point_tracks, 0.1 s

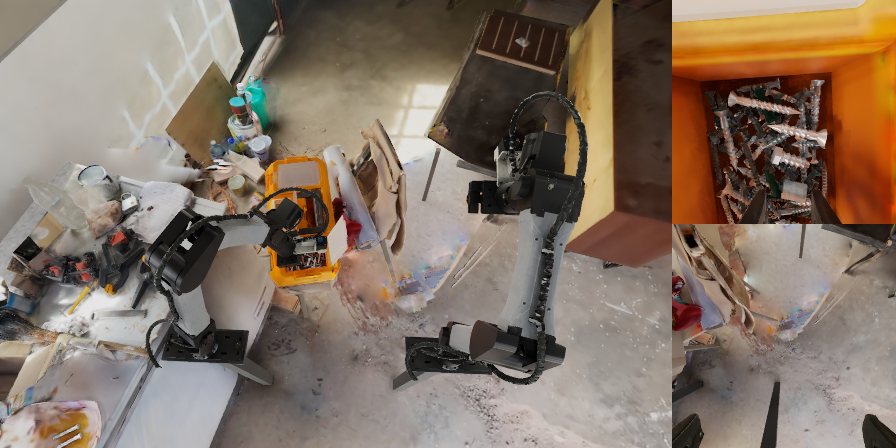R 334 -52 789, 4 -2 100, 100 3 -4, 93. L -104 104 1090, 35 43 83, 6 87 -48, 27. Camera 1000, -1 -47 -88
0: (517.7, 196.9, 0.669)
1: (465.5, 199.2, 0.791)
2: (519.3, 200.4, 0.786)
10: (281.6, 243.3, 0.990)
11: (300.8, 266.6, 1.079)
12: (300.6, 252.0, 1.101)

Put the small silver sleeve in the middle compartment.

0: (517.6, 196.9, 0.669)
1: (465.4, 199.2, 0.791)
2: (519.3, 200.4, 0.786)
10: (282.1, 244.8, 0.998)
11: (300.4, 267.3, 1.087)
12: (300.2, 255.4, 1.107)
